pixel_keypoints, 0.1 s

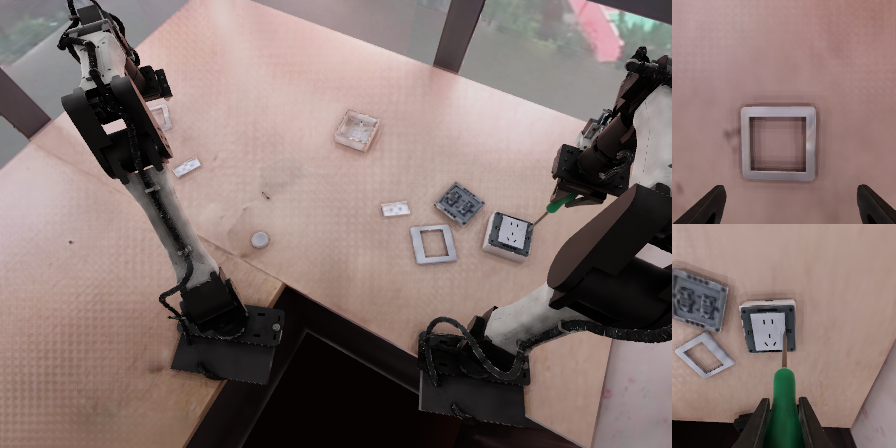R 394 -44 634, 1 45 89, 91 36 -19, 21. L -459 -295 878, -16 11 98, 92 -33 19, 93. Camera 733, 0 -45 -90

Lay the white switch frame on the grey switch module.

R771403502721462499732470503 L292286523337312519287330522
